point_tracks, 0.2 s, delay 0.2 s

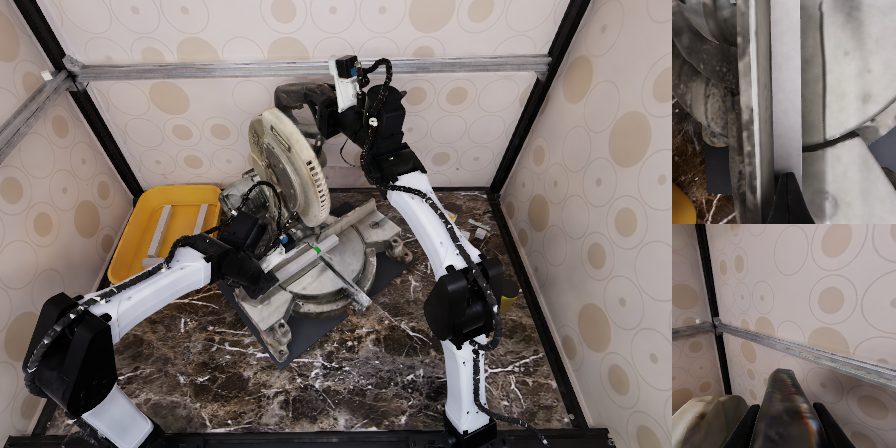R -36 -260 752, -65 -65 39, 75 -50 43, 37. L -162 131 881, 23 32 92, 63 66 -40, 0. Camera 882, -1 -64 -77
0: (358.4, 126.4, 0.705)
1: (306.5, 98.7, 0.740)
2: (328.5, 88.7, 0.764)
10: (243.0, 268.9, 0.771)
11: (269.0, 283.0, 0.877)
12: (264.2, 276.8, 0.885)

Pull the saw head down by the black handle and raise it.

0: (375.1, 124.5, 0.673)
1: (322.9, 93.0, 0.710)
2: (343.5, 84.1, 0.730)
10: (244.8, 274.8, 0.786)
11: (267.9, 291.2, 0.891)
12: (263.2, 285.1, 0.899)
